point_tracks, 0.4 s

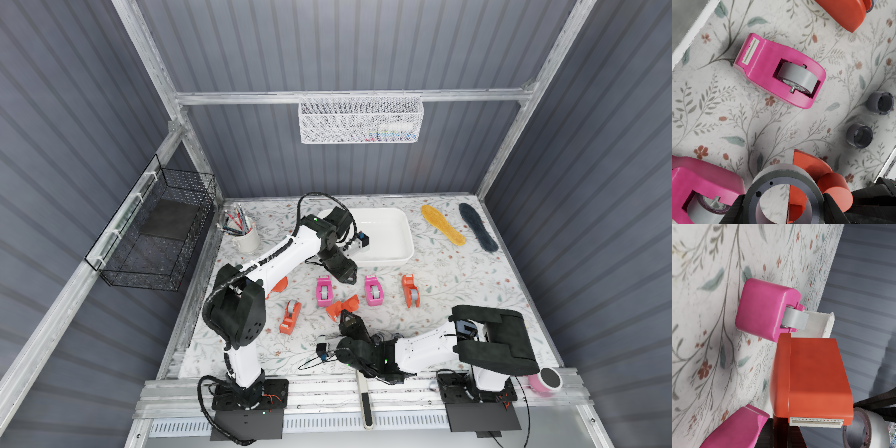R 28 270 818, -33 -42 84, -29 -81 -51, 9. L 36 159 822, 42 63 65, 54 41 -74, 42. Camera 886, -1 -63 -77
0: (361.9, 346.6, 0.717)
1: (346.6, 317.6, 0.825)
2: (343.9, 311.5, 0.811)
10: (330.9, 254.8, 0.743)
11: (354.3, 283.0, 0.799)
12: (342.4, 271.6, 0.845)

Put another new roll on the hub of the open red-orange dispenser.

0: (361.9, 346.6, 0.717)
1: (346.2, 316.7, 0.823)
2: (344.3, 312.4, 0.813)
10: (329.9, 265.9, 0.717)
11: (350.7, 292.4, 0.780)
12: (347.1, 288.4, 0.796)
